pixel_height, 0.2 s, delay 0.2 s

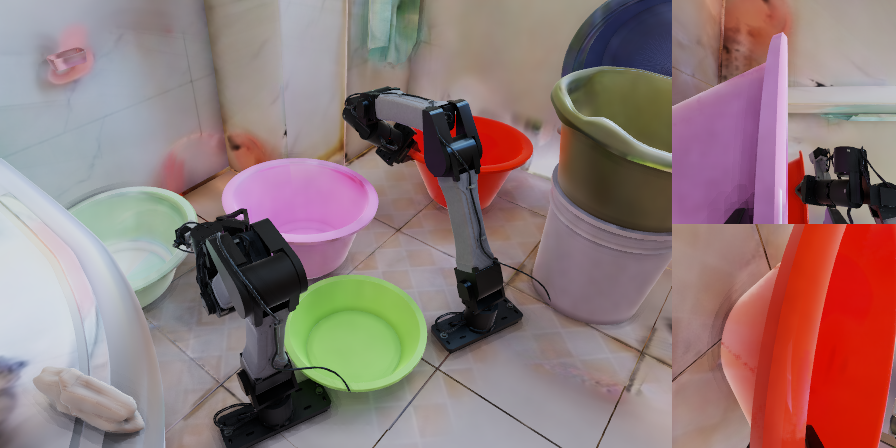R 203 700 1129, 66 61 44, 56 -79 26, 19. L -196 694 842, 15 8 99, 6 -100 7, 42. Camera 875, 0 64 77, 100 0 0

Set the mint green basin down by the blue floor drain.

R414153176500500500481 L241235176480503481517
